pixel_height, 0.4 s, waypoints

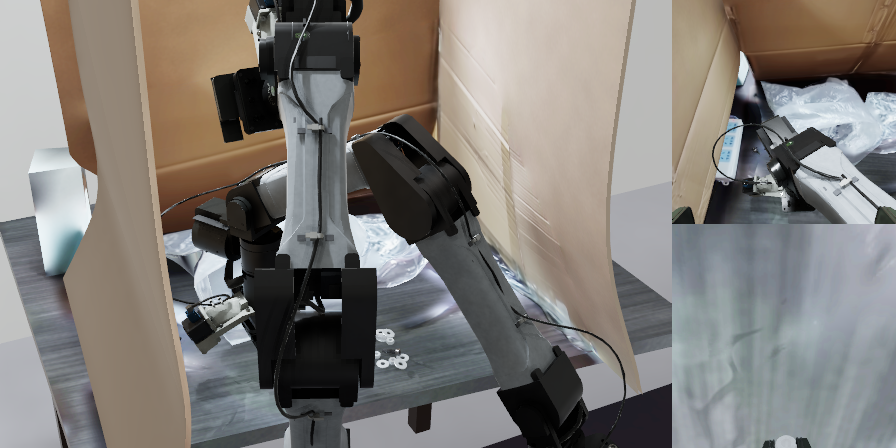R -93 823 1095, 2 100 0, -42 1 91, 12. L -77 420 998, -33 54 78, 92 0 39, 92. Camera 844, 0 49 87, 100 0 0

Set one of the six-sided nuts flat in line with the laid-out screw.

R266340043500500501515 L267112424500500500500
